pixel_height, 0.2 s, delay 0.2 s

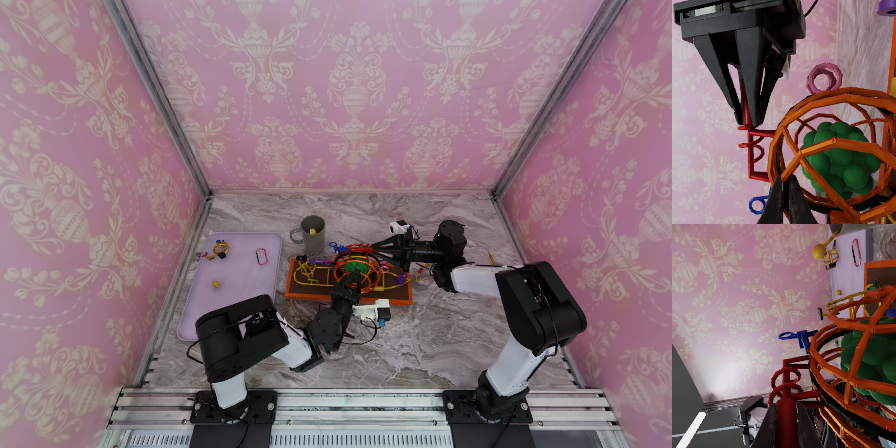R 103 664 448, -100 1 7, 0 97 -22, 15. L 49 702 393, 38 -5 92, 1 100 5, 5. Camera 882, 0 78 63, 100 0 0

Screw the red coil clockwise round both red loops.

R375249218499499500485 L356275179500500500495
